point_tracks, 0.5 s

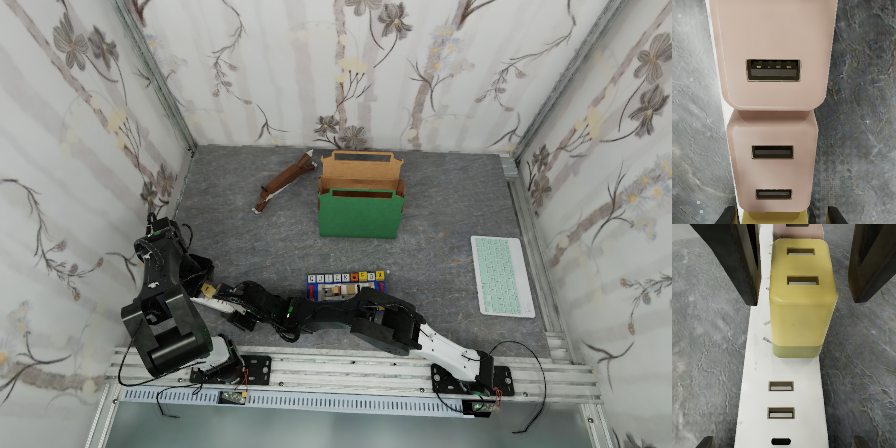R -287 222 972, -82 0 58, 33 -82 47, 64. L -351 170 947, 8 51 86, 32 -83 46, 44. Camera 974, 0 -50 -86
0: (261.9, 310.5, 0.902)
1: (224.2, 319.1, 0.952)
2: (238.5, 290.7, 0.991)
10: (185.0, 269.3, 0.844)
11: (210.8, 276.7, 0.962)
12: (199.1, 298.3, 0.932)

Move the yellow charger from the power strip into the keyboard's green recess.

0: (261.9, 310.5, 0.902)
1: (224.2, 319.0, 0.952)
2: (238.5, 290.7, 0.991)
10: (185.8, 270.4, 0.846)
11: (211.1, 278.0, 0.963)
12: (199.2, 299.7, 0.933)
